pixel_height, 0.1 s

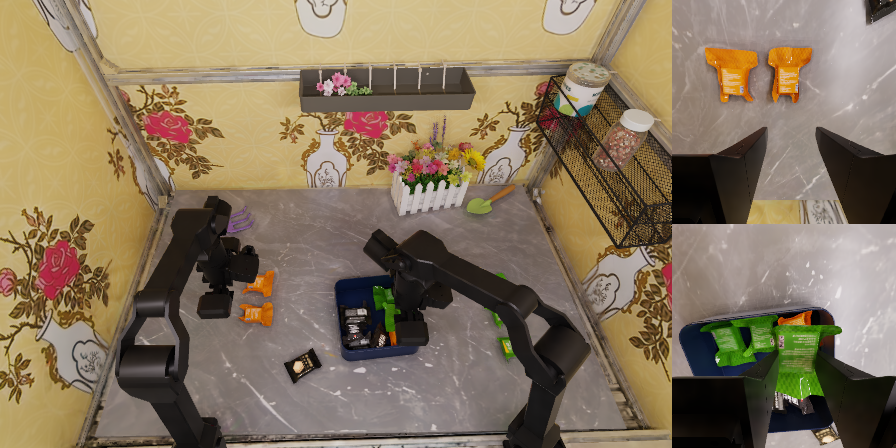R 140 796 385, 5 100 0, 0 0 -100, 30. L -254 773 434, 0 100 0, 3 0 -100, 44. Camera 898, -1 78 63, 100 1 0

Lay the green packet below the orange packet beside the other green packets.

R408313102500500500499 L228292125500500500499
